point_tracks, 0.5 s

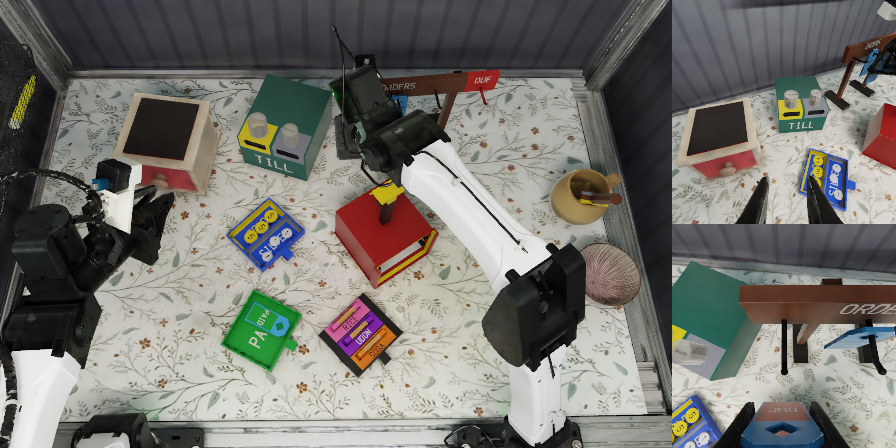R 45 -156 861, -8 -28 96, 99 -10 5, 36. L -256 -38 748, 38 -63 68, 91 37 -16, 24. Camera 928, 1 -40 -92
0: (373.5, 138.4, 0.746)
1: (346.3, 131.3, 0.859)
2: (379.6, 128.4, 0.862)
10: (101.1, 253.3, 0.667)
11: (171.2, 203.0, 0.745)
12: (145.2, 192.0, 0.752)

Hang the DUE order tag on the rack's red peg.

0: (384.7, 130.9, 0.713)
1: (344.1, 133.0, 0.822)
2: (375.4, 132.7, 0.835)
10: (127.9, 275.1, 0.670)
11: (201.6, 221.2, 0.740)
12: (155.2, 197.0, 0.739)
